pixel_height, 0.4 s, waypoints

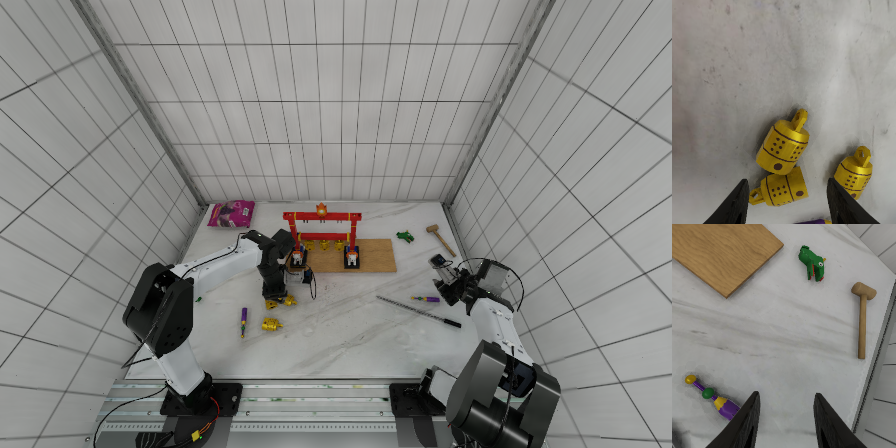R 334 699 354, -14 70 70, 79 -35 50, 39. L -184 737 319, 8 99 -12, 12 -13 -98, 58. Camera 794, -1 77 64, 100 1 0

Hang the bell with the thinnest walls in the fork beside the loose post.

R450295070463485477499 L282289075509545489501
